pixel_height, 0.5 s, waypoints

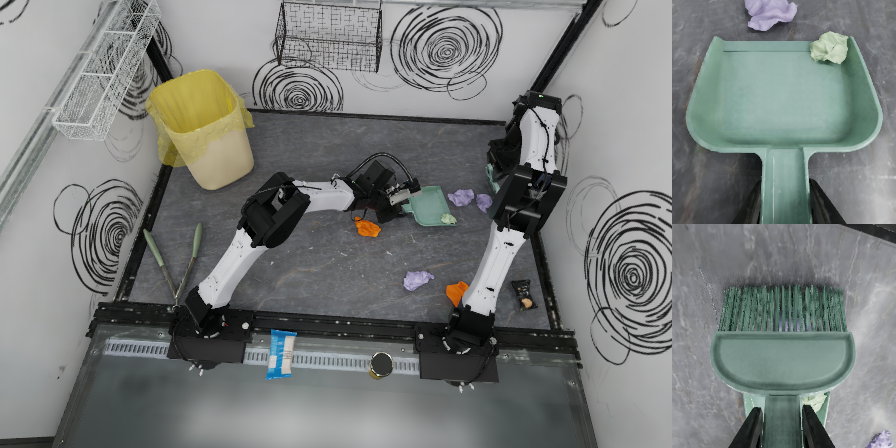R 447 816 606, -2 100 0, 20 0 -98, 23. L 200 920 551, 72 68 14, 19 0 -98, 26. Camera 945, 1 88 48, 100 -1 0

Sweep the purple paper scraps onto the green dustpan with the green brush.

R496174131500501499477 L400211021499499502474
